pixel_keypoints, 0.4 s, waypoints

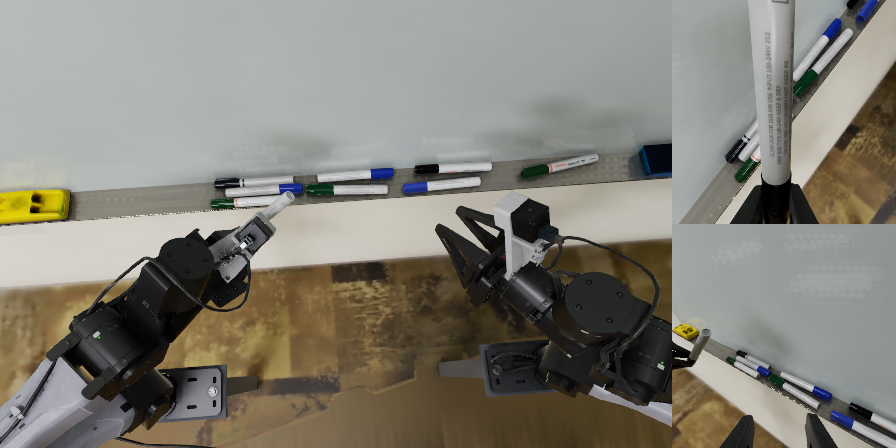R 148 0 592, -64 -64 41, 77 -56 32, 35. L -139 21 693, 34 -48 81, 65 74 17, 18. Camera 811, -1 -29 -96

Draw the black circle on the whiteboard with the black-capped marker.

R664614520571533480596496487 L374545446434472432429454424
